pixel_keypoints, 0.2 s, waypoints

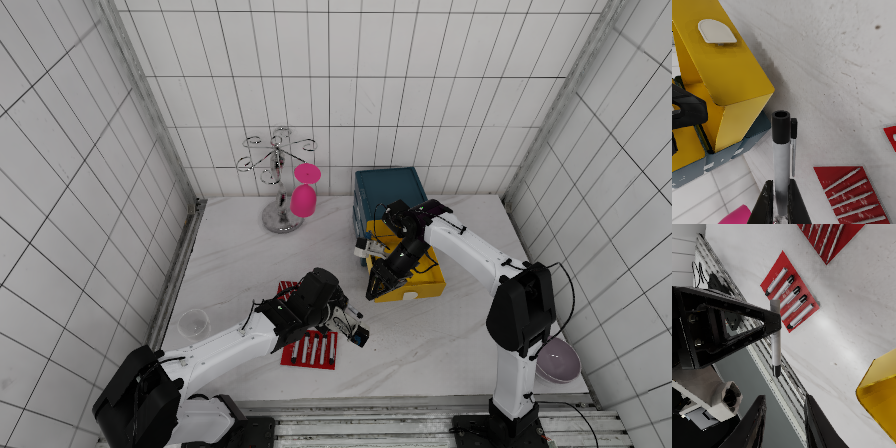R 90 166 803, -55 77 33, 54 3 84, 31. L 17 193 829, 49 5 87, -47 86 22, 9. Camera 906, 1 -64 -77

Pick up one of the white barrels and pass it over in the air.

R567549500531605496539603490 L484621491512611487516602487
